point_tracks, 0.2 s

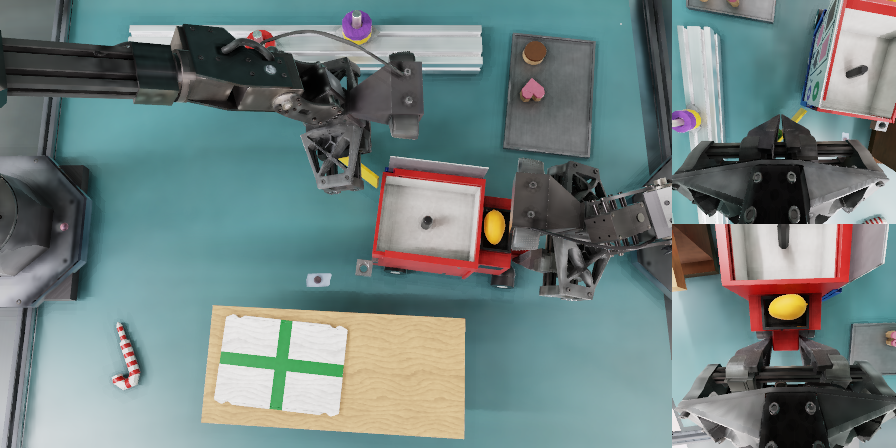R 232 23 753, -36 16 92, 14 -97 22, 40. L 38 -98 767, 45 19 88, 3 98 -22, 0. Camera 796, -4 -23 -97
0: (594.5, 227.7, 0.643)
1: (520.1, 265.7, 0.747)
2: (523.6, 219.0, 0.760)
10: (322.2, 113.9, 0.662)
11: (366.5, 154.1, 0.765)
12: (365.9, 139.2, 0.769)

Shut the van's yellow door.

0: (594.6, 227.7, 0.643)
1: (520.7, 259.5, 0.749)
2: (523.3, 225.1, 0.758)
10: (320.2, 115.6, 0.662)
11: (364.6, 155.6, 0.765)
12: (364.1, 140.7, 0.769)
